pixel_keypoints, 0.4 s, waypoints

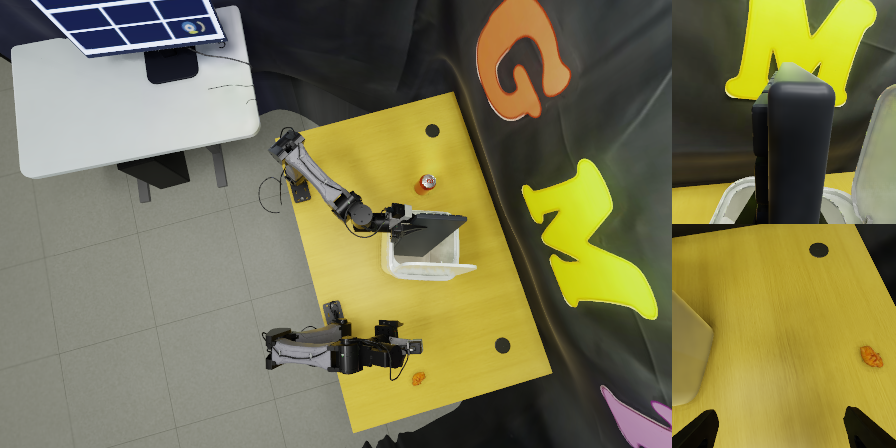R 203 354 1034, 71 5 70, 7 99 -14, 83. L 246 0 957, 99 2 -11, -6 94 -33, 20. Camera 1330, 0 -14 -99

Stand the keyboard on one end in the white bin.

R541683500564643501567698499 L541499528583500531582491524
